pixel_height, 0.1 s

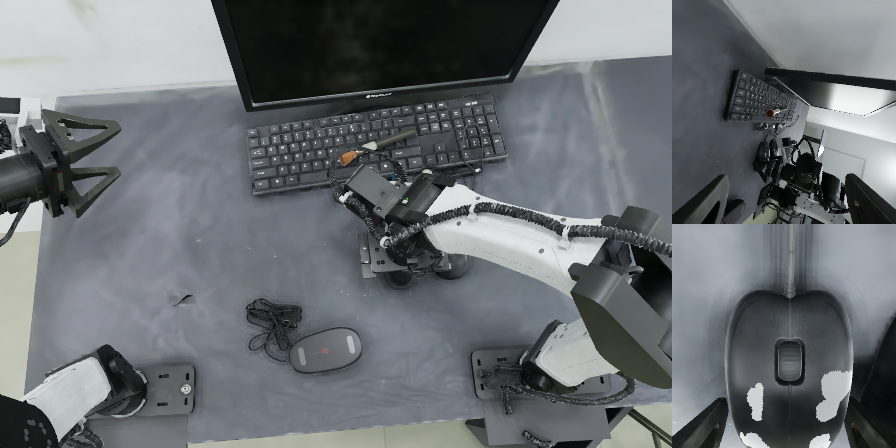R 99 802 197, 1 100 -1, 100 -1 10, 80. L -285 594 288, 72 43 55, 33 -90 28, 82. Camera 821, 0 95 31, 100 0 0

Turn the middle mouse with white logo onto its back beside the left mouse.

R399262019500500500497 L110152226500500500501
